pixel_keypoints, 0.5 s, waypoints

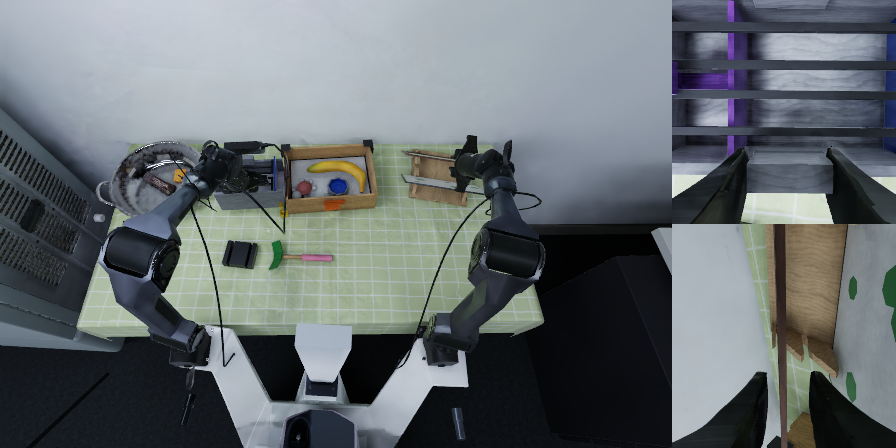R 326 -165 960, -6 -21 97, -15 97 20, 21. L -245 -99 944, -4 13 99, 100 -6 5, 40. Camera 938, 2 -46 -89

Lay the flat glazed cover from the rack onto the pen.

R637412516619400515616417514 L383456472404470475389472475
